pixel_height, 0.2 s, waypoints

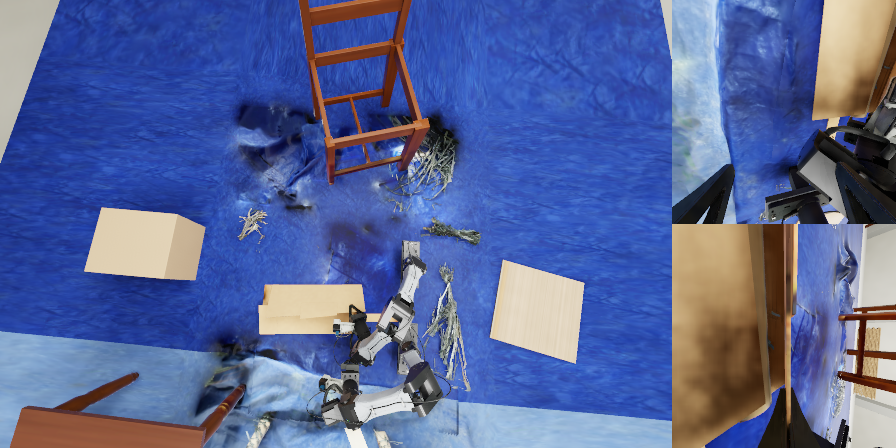R 72 1326 -86, -33 57 76, 0 -80 60, 3. L 53 1229 -329, 0 97 26, 1 -26 97, 92. Camera 1403, 0 98 21, 100 0 0

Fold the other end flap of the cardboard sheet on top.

R350305068514492503497 L350372172501501497501
